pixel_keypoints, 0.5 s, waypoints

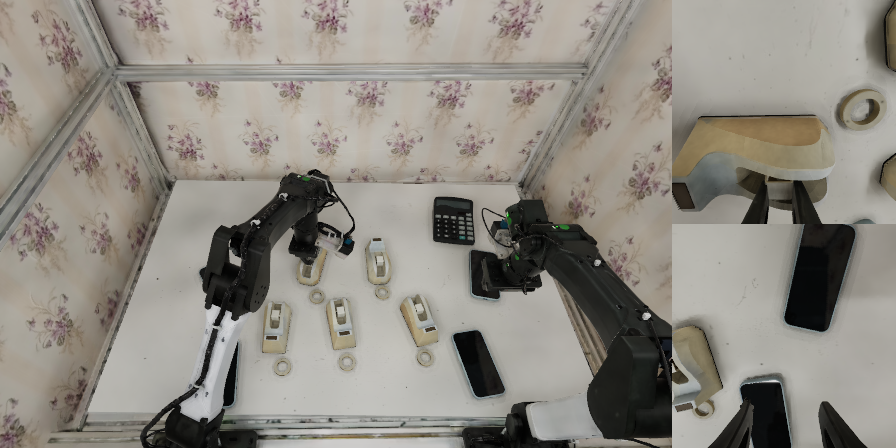R 349 131 837, -2 43 90, 100 -1 2, 47. L -67 88 981, 1 66 75, -22 73 -64, 17. Camera 870, 1 -64 -77

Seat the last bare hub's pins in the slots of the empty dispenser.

R684563500645590500673589500 L471503494471561491477537499
